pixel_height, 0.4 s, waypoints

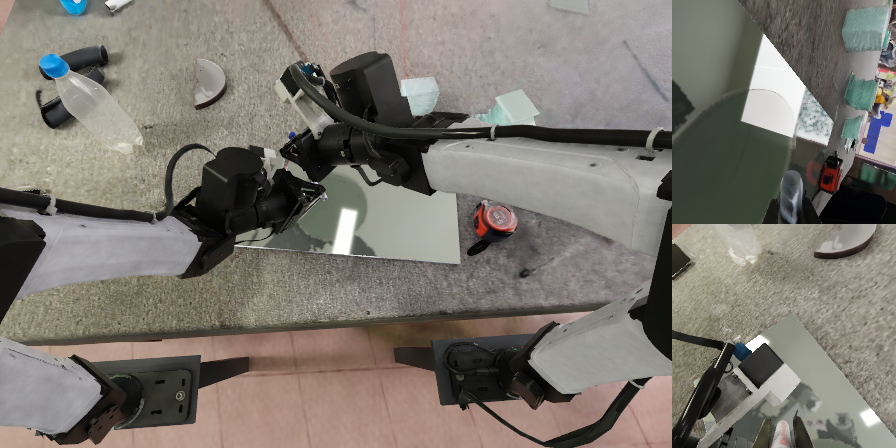R -61 439 294, -75 58 31, 55 29 78, 10. L -18 516 255, 71 51 49, 43 -86 27, 12. Camera 571, 3 93 35, 100 -3 0

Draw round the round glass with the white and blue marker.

R294168094493498495490 L317199042497498503488
